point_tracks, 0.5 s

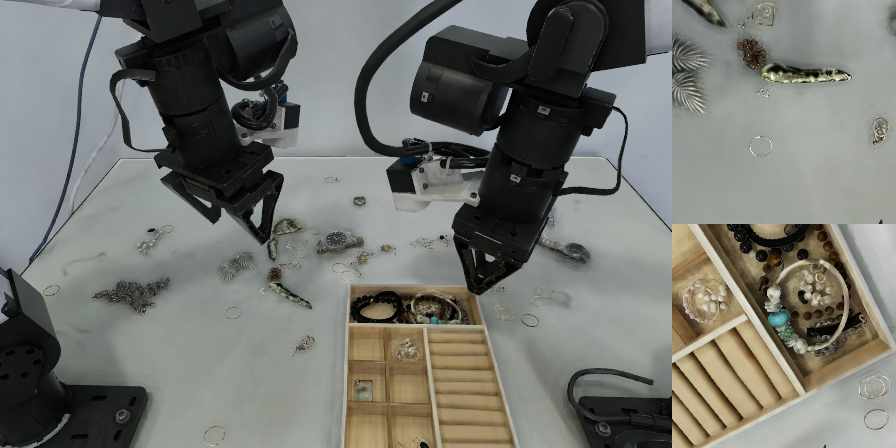R 144 50 465, -8 76 65, 55 -51 66, 24. L -105 -3 499, 14 73 67, 81 31 -50, 66. Camera 426, -2 -81 -59
0: (522.7, 173.8, 0.388)
1: (473.9, 288.0, 0.451)
2: (489.3, 261.9, 0.480)
10: (198.1, 122.7, 0.418)
11: (266.9, 234.6, 0.477)
12: (209.2, 209.7, 0.521)

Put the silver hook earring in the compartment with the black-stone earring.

0: (606.7, 92.7, 0.420)
1: (536.4, 193.9, 0.504)
2: (571.2, 186.2, 0.515)
10: (293.0, 223.9, 0.434)
11: (333.4, 330.7, 0.484)
12: (282.6, 297.6, 0.527)
